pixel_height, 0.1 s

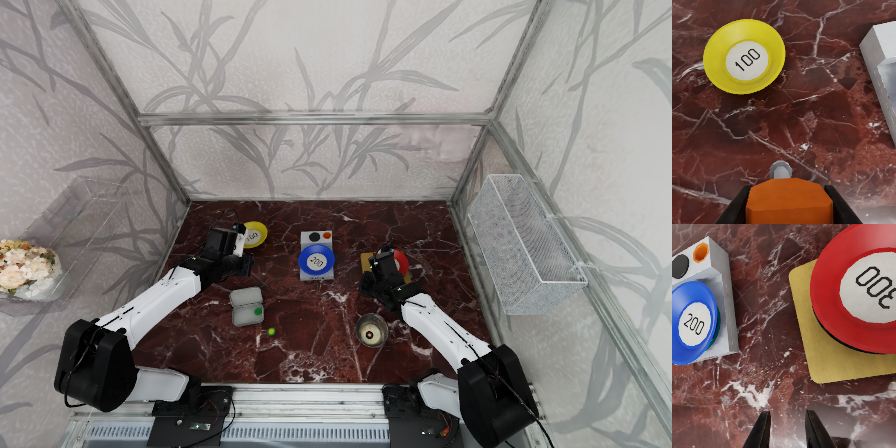R 95 796 409, -21 79 57, 93 35 -14, 25. L -294 770 469, 8 80 59, 99 2 -16, 45. Camera 905, -1 78 63, 100 1 0

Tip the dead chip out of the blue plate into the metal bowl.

R363281104500511512499 L232270132493493499455
